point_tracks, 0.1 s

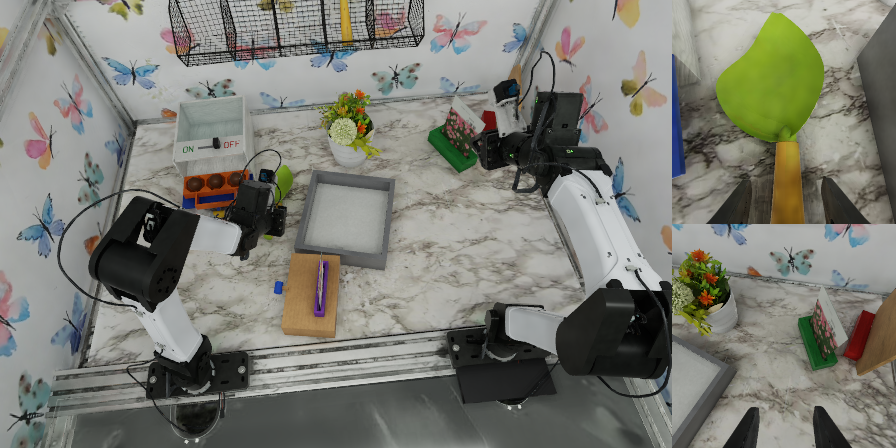R 295 -168 788, -23 -35 91, 96 -25 15, 39. L -155 -28 987, 16 -23 96, 98 16 -12, 49. Camera 860, -3 -51 -86
0: (524.3, 151.0, 0.679)
1: (470.8, 143.2, 0.783)
2: (497.5, 136.7, 0.792)
10: (257.0, 223.8, 0.872)
11: (287.2, 214.8, 0.983)
12: (260.5, 210.5, 0.991)

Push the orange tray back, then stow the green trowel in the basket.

0: (524.0, 153.2, 0.668)
1: (471.1, 143.7, 0.773)
2: (499.1, 137.0, 0.780)
10: (256.8, 227.1, 0.874)
11: (286.9, 218.3, 0.985)
12: (260.0, 213.9, 0.993)
